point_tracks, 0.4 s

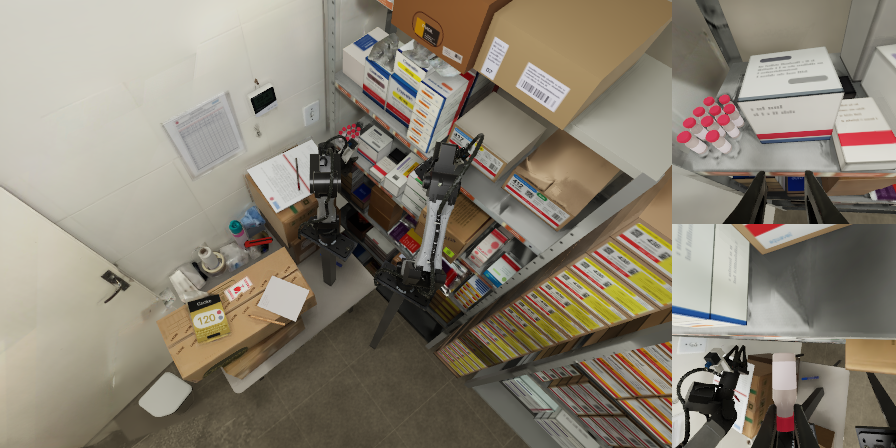R 282 -153 1208, 7 -24 97, 63 76 14, 13. L 68 -270 1589, 61 -42 67, 69 69 -20, 29. Camera 1407, 0 -44 -90
0: (435.9, 178.5, 1.092)
1: (425.8, 169.1, 1.206)
2: (432.4, 177.6, 1.210)
10: (334.6, 165.9, 1.508)
11: (357.4, 160.4, 1.584)
12: (348.7, 152.3, 1.594)

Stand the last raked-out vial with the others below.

0: (425.3, 168.9, 1.101)
1: (413.2, 158.3, 1.212)
2: (416.8, 166.4, 1.220)
10: (339.0, 163.3, 1.439)
11: (366.0, 153.3, 1.490)
12: (358.0, 142.6, 1.490)
